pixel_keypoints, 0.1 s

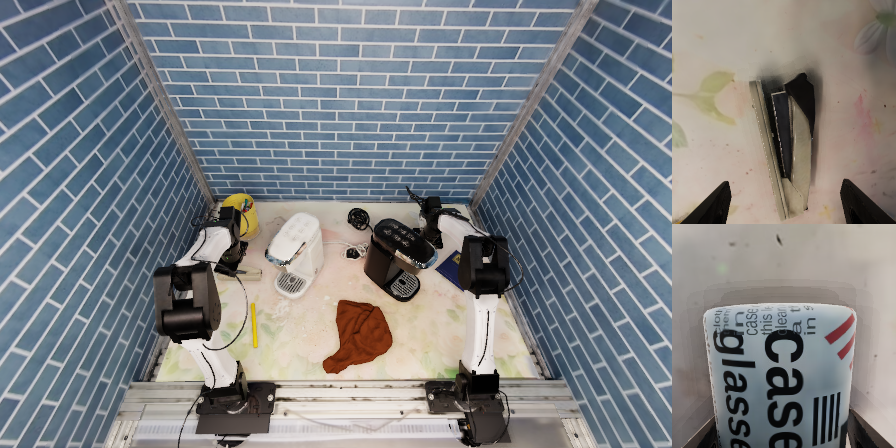R 330 84 1071, -1 44 90, 100 5 -2, 75. L -344 134 915, -25 47 85, 18 -83 52, 73. Camera 893, 2 -64 -77

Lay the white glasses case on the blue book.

R594513499574531499594532500 L395538500402543497394577503
